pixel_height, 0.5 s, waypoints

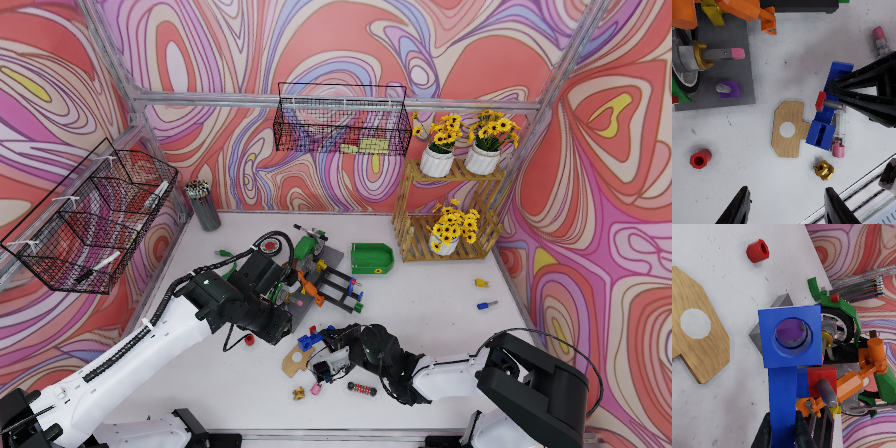R -9 733 318, -76 38 52, -8 -86 51, 12. L -111 638 300, 30 93 23, 83 -13 -55, 44. Camera 818, 2 72 70, 100 -2 0

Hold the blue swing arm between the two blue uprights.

R329326122523483513488 L309326182502511492498
